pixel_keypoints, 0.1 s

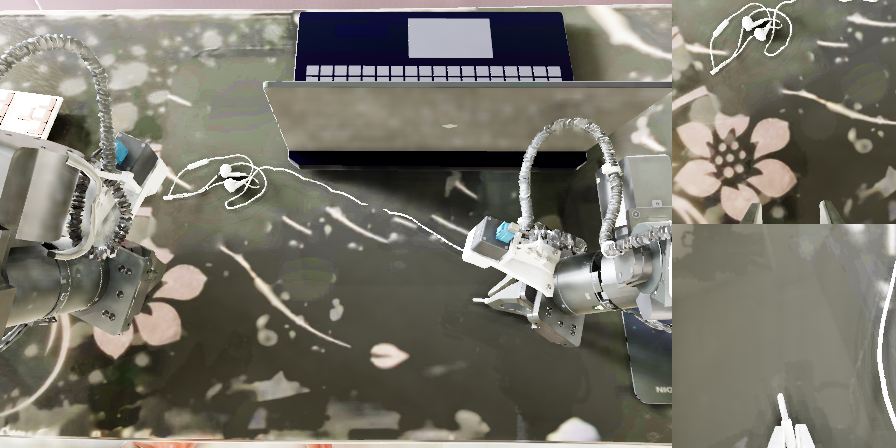R 179 82 712, -57 22 79, 32 -82 47, 6. L -179 37 593, 26 -2 97, 89 39 -23, 31. Camera 691, -3 -45 -89

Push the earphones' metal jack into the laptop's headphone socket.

R782560458675596464677571460 L216579500330578499281542501
